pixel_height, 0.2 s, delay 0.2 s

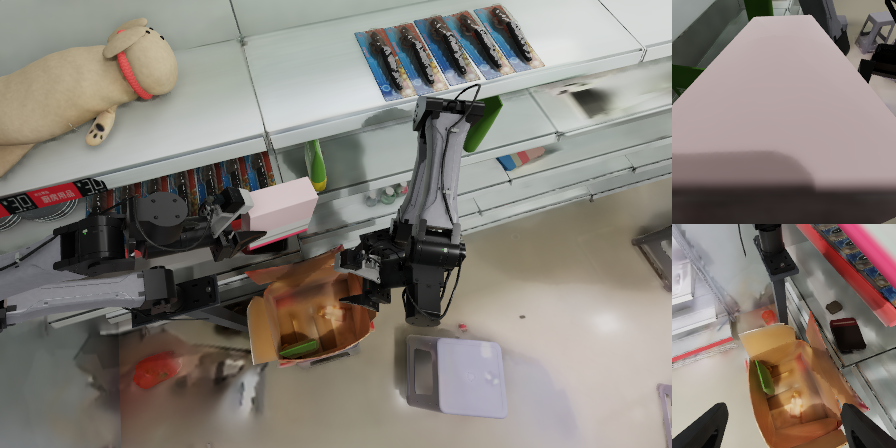R 22 662 148, -81 59 1, 6 7 100, 81. L -158 566 239, 76 52 40, 44 5 -90, 47. Camera 816, 0 92 39, 100 0 0

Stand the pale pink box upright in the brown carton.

R347269168509507503501 L268246201499538494456
